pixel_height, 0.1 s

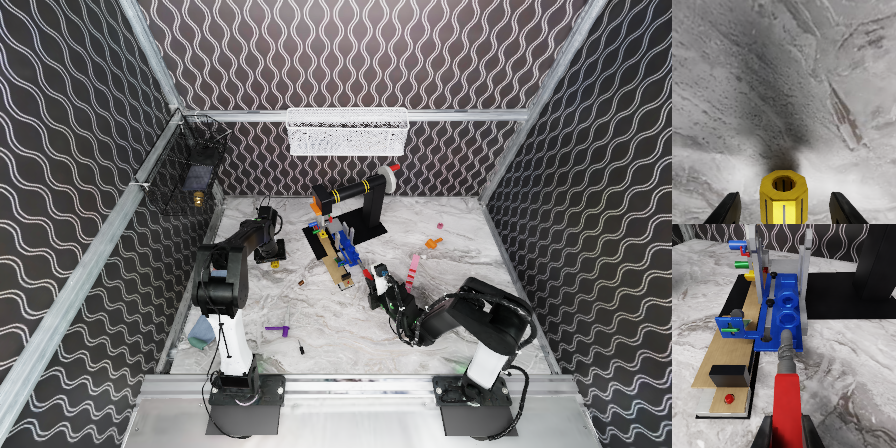R 112 830 435, -42 34 84, 90 2 44, 16. L -225 859 535, -2 98 22, 99 -1 17, 54. Camera 900, 0 78 63, 100 0 0

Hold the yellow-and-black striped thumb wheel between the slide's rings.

R371280070500500500484 L275262025495500500501
